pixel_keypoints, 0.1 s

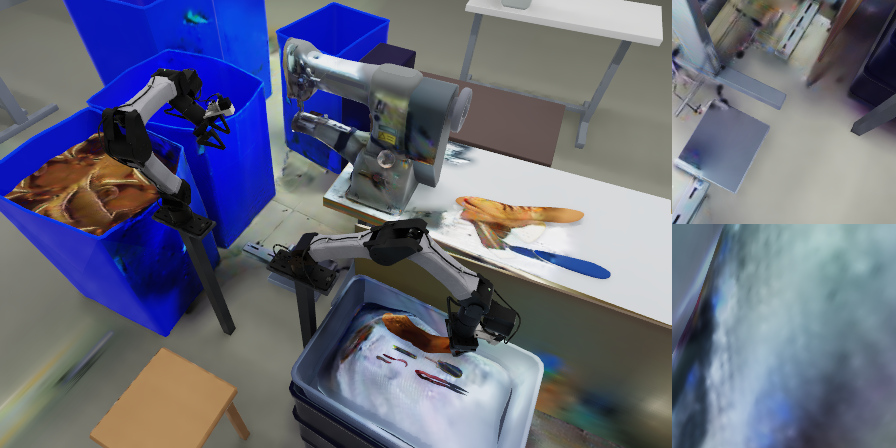R 335 343 1161, -5 72 69, -4 69 -72, 46. L -361 -278 1330, 65 54 53, 1 70 -72, 91. Camera 1021, 0 -66 -75

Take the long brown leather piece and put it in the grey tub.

R628648503616677489617688516 L359334500386387497392357503
